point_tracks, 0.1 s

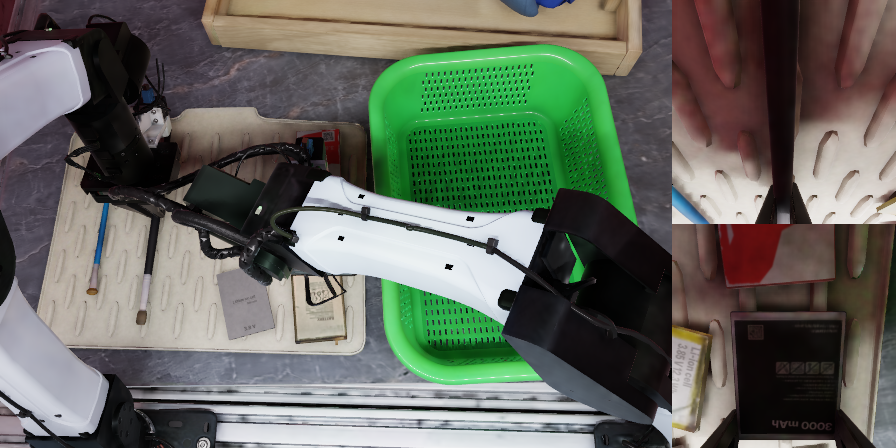R -22 28 723, 10 8 99, 99 0 -10, 62. L -228 -21 760, 8 53 84, 100 0 -9, 10. Camera 705, -8 -34 -94
0: (302.0, 242.0, 0.604)
1: (284.0, 246.9, 0.727)
2: (351.6, 247.3, 0.719)
10: (118.8, 146.6, 0.659)
11: (166.5, 207.4, 0.759)
12: (143.7, 207.5, 0.761)

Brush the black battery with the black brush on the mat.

0: (298.1, 233.0, 0.580)
1: (286.5, 240.0, 0.703)
2: (346.3, 240.0, 0.695)
10: (108.3, 135.8, 0.634)
11: (155.4, 200.6, 0.734)
12: (139.6, 200.6, 0.736)
